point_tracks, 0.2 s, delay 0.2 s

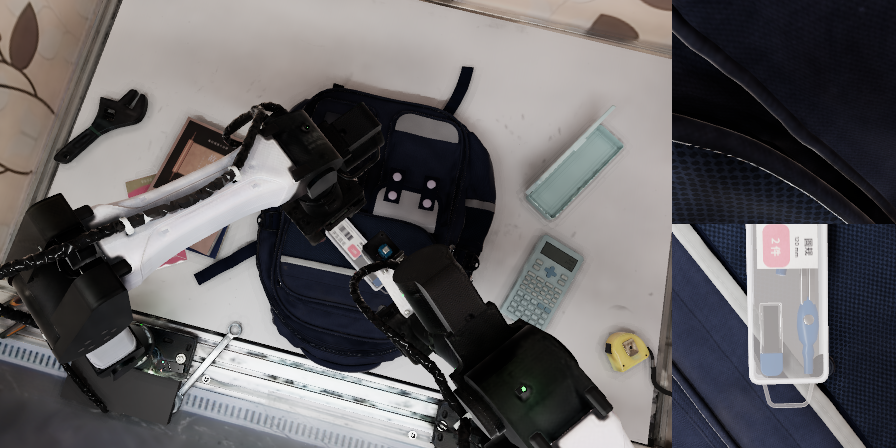R 90 95 568, -23 -12 97, 77 -63 11, 59. L -3 -3 677, 18 37 91, 76 -64 10, 52. Camera 749, 0 -17 -99
0: (447.9, 327.5, 0.452)
1: (381.2, 315.3, 0.564)
2: (426.4, 276.2, 0.572)
10: (316.8, 188.6, 0.568)
11: (351.5, 207.8, 0.681)
12: (316.2, 237.1, 0.673)

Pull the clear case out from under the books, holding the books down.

0: (447.9, 327.5, 0.452)
1: (381.0, 315.5, 0.564)
2: (426.5, 276.1, 0.572)
10: (302.0, 173.2, 0.536)
11: (340.6, 196.1, 0.650)
12: (302.5, 226.8, 0.642)
